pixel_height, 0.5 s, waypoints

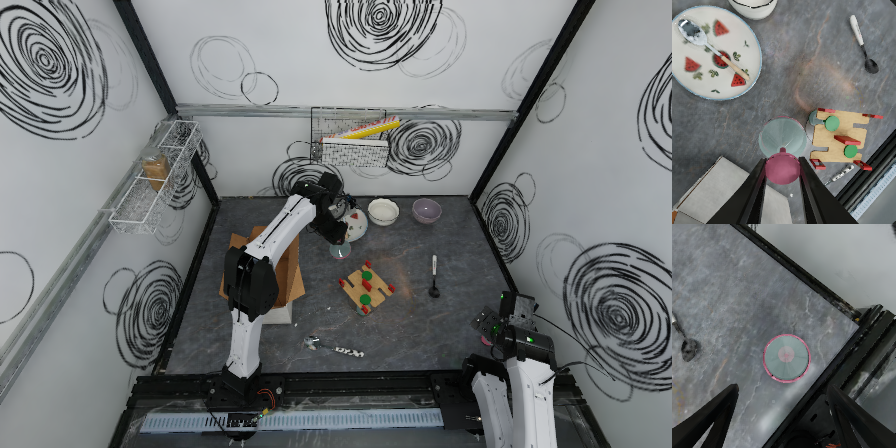R 461 768 260, 38 85 36, 67 2 -75, 90. L 18 696 522, 33 93 15, 71 -14 -69, 34. Camera 884, 2 77 64, 100 -2 0

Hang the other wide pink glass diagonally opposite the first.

R499335113497502500501 L336264108499516522489
